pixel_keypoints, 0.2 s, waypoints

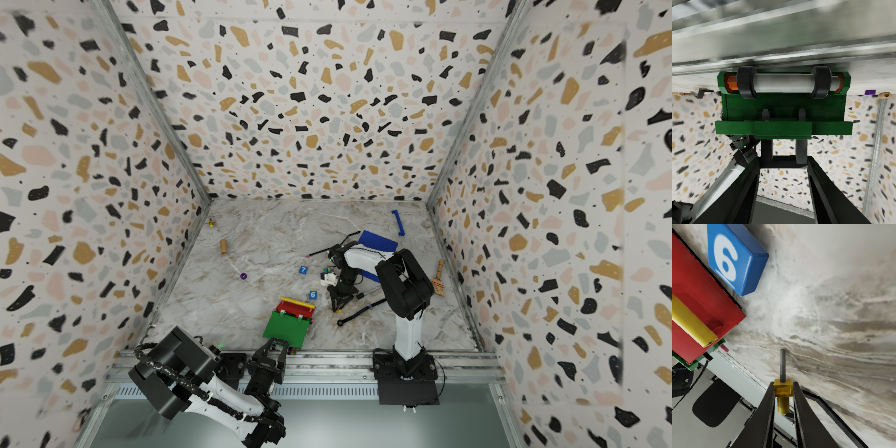R 2 302 843, -28 90 34, 72 -4 69, 18. L -175 364 712, 22 -50 84, -97 -19 14, 47. Camera 872, 4 -64 -76

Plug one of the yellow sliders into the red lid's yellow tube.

R510587507497632487499630475 L423743500439677496446680504
